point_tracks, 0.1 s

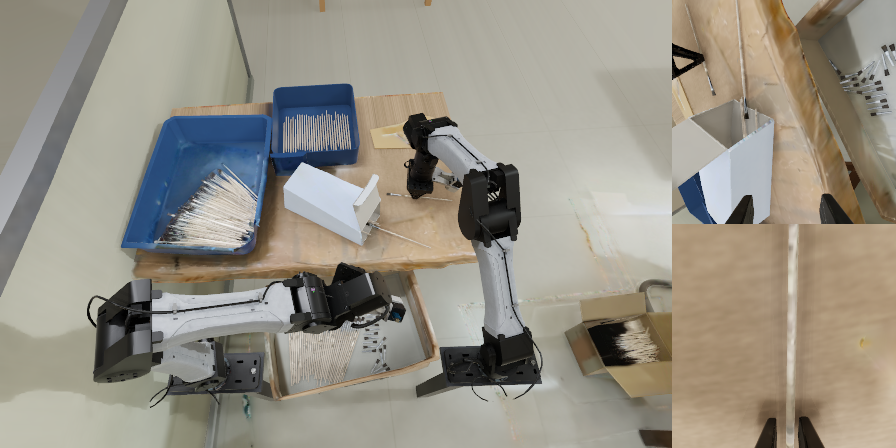R 227 -86 1011, 2 50 86, -14 86 -50, 14. L 46 119 762, 30 -16 94, -30 92 25, 39. Camera 861, -2 -49 -87
0: (423.6, 166.8, 0.908)
1: (415.4, 188.9, 1.020)
2: (415.1, 198.7, 1.003)
10: (341.2, 299.3, 0.649)
11: (353.0, 291.4, 0.770)
12: (361.7, 267.2, 0.755)

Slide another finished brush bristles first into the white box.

0: (423.4, 165.8, 0.906)
1: (415.3, 187.9, 1.019)
2: (415.0, 197.5, 1.002)
10: (341.1, 299.3, 0.649)
11: (352.9, 291.5, 0.770)
12: (361.7, 267.0, 0.755)
